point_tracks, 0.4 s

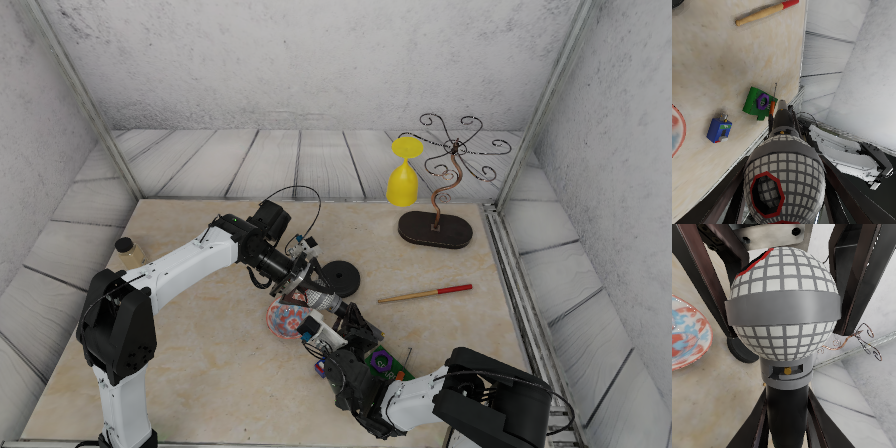R 27 189 820, 0 -68 73, 58 -60 -55, 31. L -33 150 801, 80 58 17, 53 -54 -66, 64. Camera 895, -1 -66 -75
0: (350.1, 365.8, 0.732)
1: (341.5, 317.9, 0.834)
2: (356.0, 306.7, 0.806)
10: (272.6, 263.7, 0.780)
11: (330.5, 287.5, 0.773)
12: (310.2, 304.1, 0.828)

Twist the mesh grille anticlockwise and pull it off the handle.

0: (350.2, 365.8, 0.732)
1: (343.5, 316.4, 0.830)
2: (353.9, 308.3, 0.810)
10: (272.0, 263.6, 0.779)
11: (329.7, 285.4, 0.784)
12: (309.7, 305.7, 0.818)
